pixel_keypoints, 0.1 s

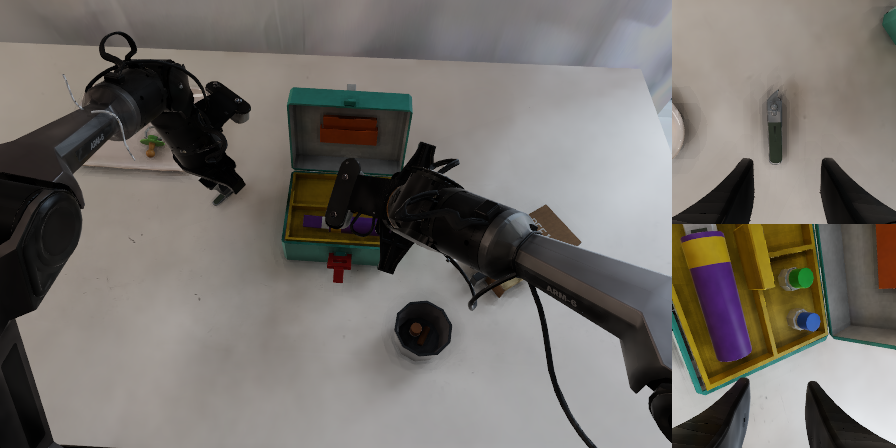R 87 -22 672, 3 -4 100, 32 -95 -4, 32. L -185 -72 761, 10 40 91, 74 58 -34, 37. Camera 693, 1 -50 -87

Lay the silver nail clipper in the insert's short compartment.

R605471503576503500590446505 L352362498392440501370413498
